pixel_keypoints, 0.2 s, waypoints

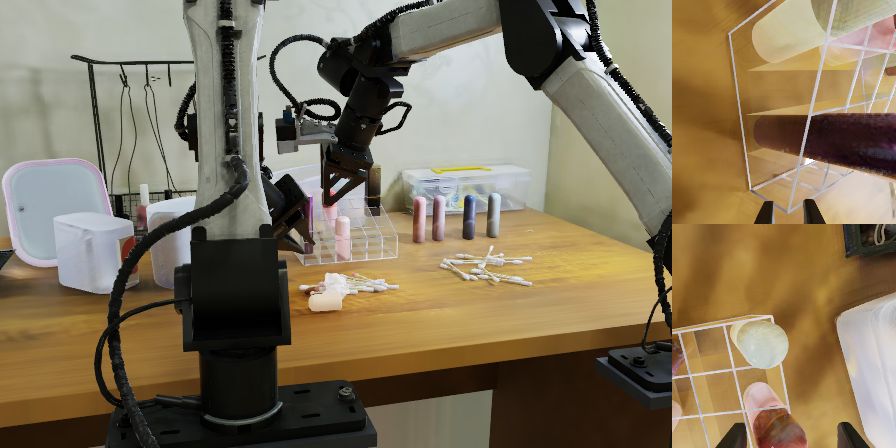R -12 -53 1016, -38 80 47, -9 -54 84, 45. L -47 26 929, 51 53 68, 76 -65 -6, 15. Camera 292, 0 -97 -25

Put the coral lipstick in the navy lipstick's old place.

R522351499496469496492436500 L418458500476518500459537500
